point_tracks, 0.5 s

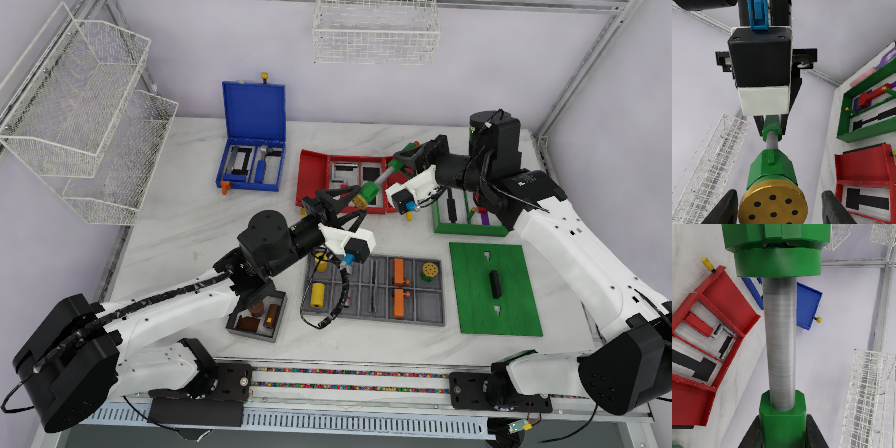R 123 -120 722, -70 -26 67, -33 -71 -62, 22. L 39 -39 681, 80 -53 29, 26 74 63, 49. Camera 853, 2 -51 -86
0: (458.2, 171.9, 0.642)
1: (403.1, 169.8, 0.735)
2: (398.3, 151.9, 0.709)
10: (302.7, 238.0, 0.646)
11: (361.9, 216.4, 0.702)
12: (353.4, 186.8, 0.659)

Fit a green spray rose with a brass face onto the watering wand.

0: (458.8, 172.3, 0.645)
1: (404.0, 164.8, 0.733)
2: (402.0, 155.9, 0.721)
10: (289.3, 248.4, 0.639)
11: (350.6, 223.4, 0.691)
12: (339.4, 194.4, 0.647)
